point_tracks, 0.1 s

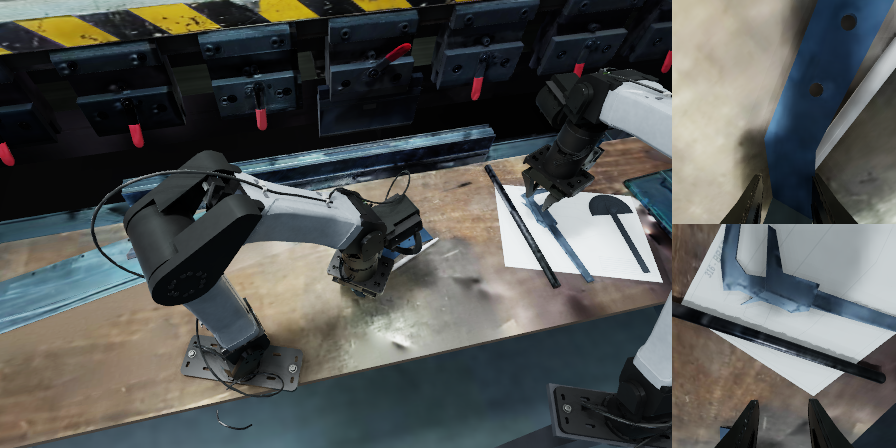R 389 -47 788, 0 59 81, 55 67 -49, 36. L 47 111 778, 7 45 89, 91 33 -24, 35. Camera 717, 0 -58 -82
0: (567.9, 154.0, 0.691)
1: (527.8, 190.1, 0.802)
2: (551.1, 209.0, 0.774)
10: (360.1, 259.1, 0.671)
11: (374.5, 288.1, 0.772)
12: (347.8, 277.5, 0.785)

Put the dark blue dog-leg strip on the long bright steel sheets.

0: (567.9, 154.2, 0.691)
1: (527.8, 190.1, 0.802)
2: (551.3, 209.2, 0.774)
10: (361.8, 249.6, 0.649)
11: (367.5, 277.4, 0.753)
12: (357.4, 273.4, 0.758)
